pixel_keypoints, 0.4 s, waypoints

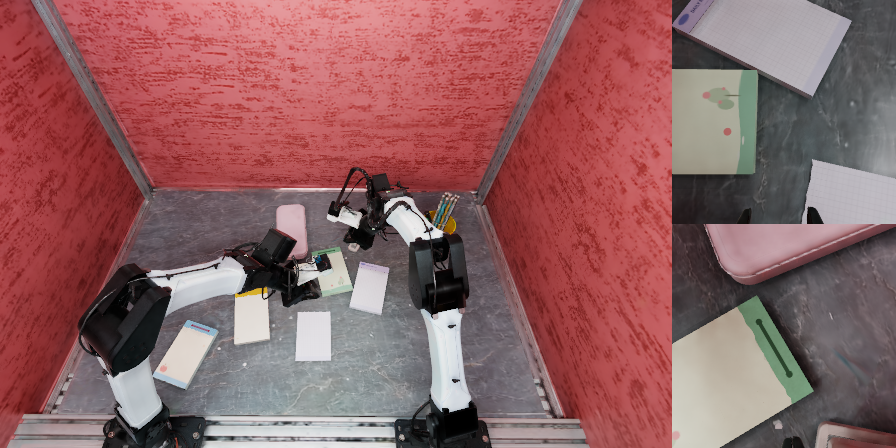R 33 46 1004, -56 42 72, 27 -73 63, 0. L -57 172 894, 62 38 69, 25 74 -63, 23. Camera 884, 2 -63 -77

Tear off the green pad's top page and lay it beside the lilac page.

R538497500 L446566525482596522477571526
